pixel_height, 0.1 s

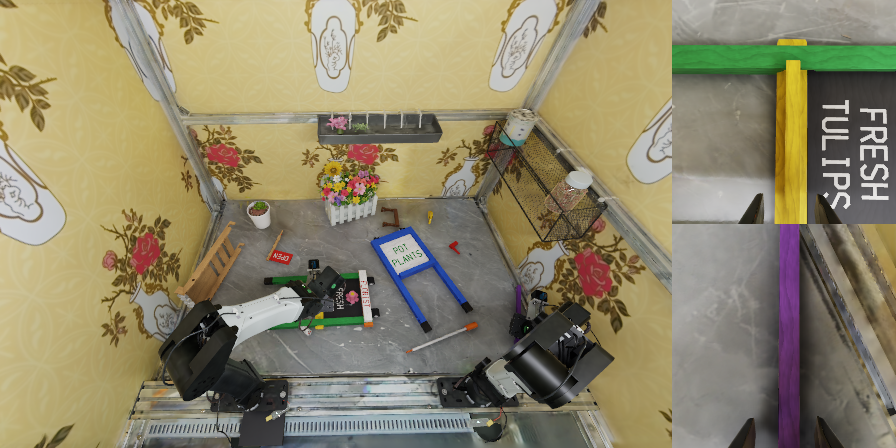R 554 869 318, 18 88 45, 91 2 -41, 35. L -71 815 392, -2 87 50, 100 -1 5, 31. Camera 889, -1 76 65, 100 1 0

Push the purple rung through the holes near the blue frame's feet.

R519327014499502499501 L317298074500500500501
